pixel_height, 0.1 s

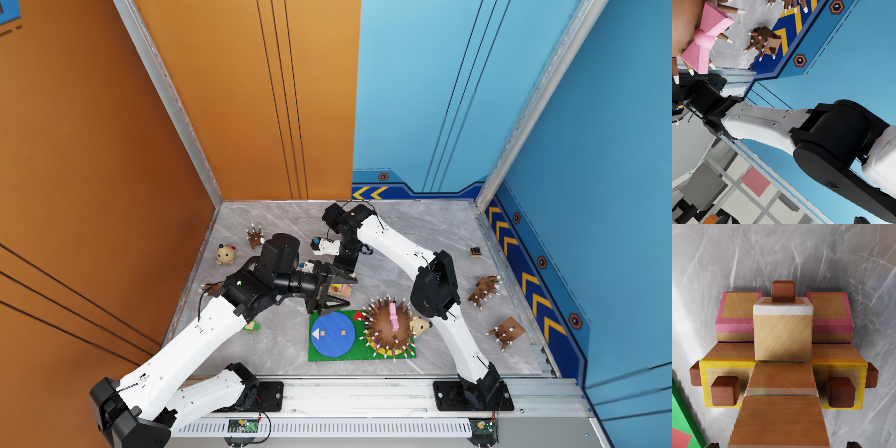R 21 772 472, -13 99 2, 27 1 96, 55. L 26 579 287, 93 38 4, 30 -78 56, 56. Camera 884, 0 76 65, 100 1 0

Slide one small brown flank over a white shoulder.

R351260166502511501499 L349292305500500500499
